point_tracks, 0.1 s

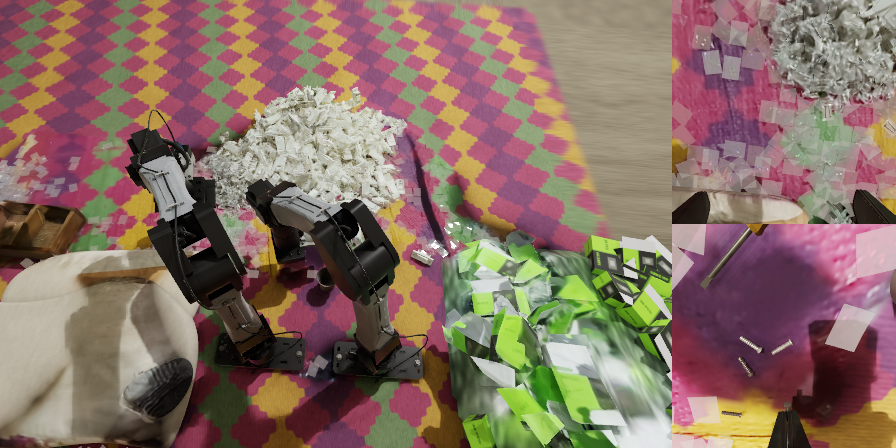R -112 84 955, 0 53 85, 24 82 -51, 3. L -343 -51 921, -4 21 98, 99 -8 6, 88. Camera 907, 2 -51 -86
0: (285.7, 233.2, 0.854)
1: (290.2, 253.7, 0.961)
2: (291.9, 261.6, 0.950)
10: (175.5, 187.7, 0.804)
11: (216.7, 200.9, 0.925)
12: (171.2, 204.5, 0.918)

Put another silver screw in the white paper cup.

0: (295.3, 228.3, 0.805)
1: (296.7, 248.5, 0.915)
2: (298.8, 255.9, 0.906)
10: (175.6, 187.6, 0.804)
11: (216.7, 200.9, 0.925)
12: (171.2, 204.4, 0.918)
